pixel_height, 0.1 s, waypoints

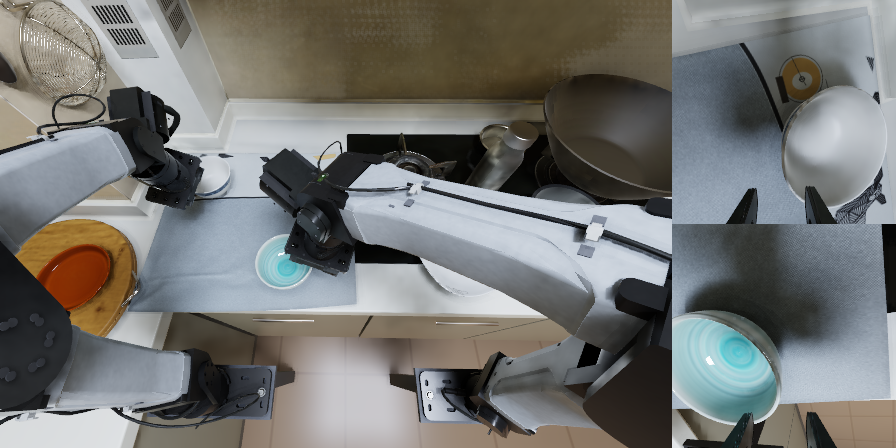R -44 461 174, -20 98 6, 94 21 -28, 34. L -316 458 334, -20 90 38, 25 -33 91, 32. Camera 554, -1 88 48, 100 1 0

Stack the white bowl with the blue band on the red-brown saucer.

R312265070500501501499 L193191075500500500501
